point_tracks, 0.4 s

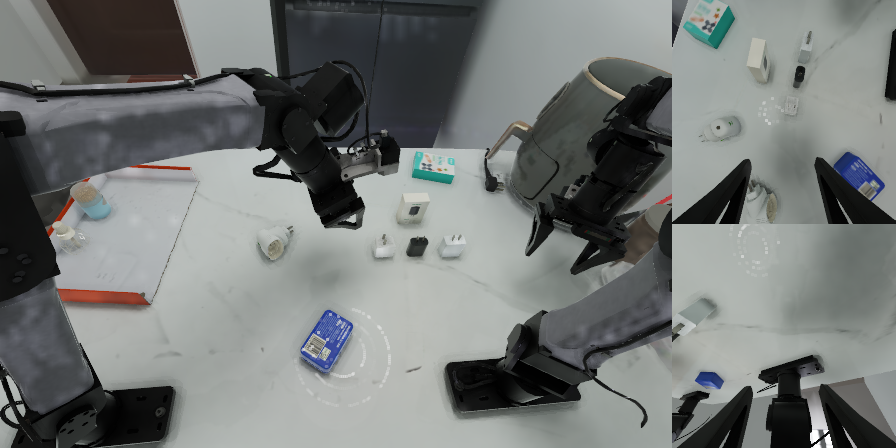R 358 54 527, -21 80 57, 89 39 -23, 70. L 22 -29 547, 43 44 79, 27 77 -58, 69. Camera 563, 4 -61 -79
0: (603.5, 195.2, 0.459)
1: (525.6, 245.7, 0.537)
2: (583.0, 268.7, 0.517)
10: (315.5, 166.3, 0.452)
11: (357.3, 227.5, 0.521)
12: (341.8, 188.6, 0.572)

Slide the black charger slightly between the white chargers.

0: (603.3, 195.2, 0.459)
1: (525.6, 245.9, 0.537)
2: (582.9, 268.7, 0.517)
10: (315.8, 166.9, 0.453)
11: (357.3, 228.2, 0.522)
12: (341.7, 189.2, 0.574)
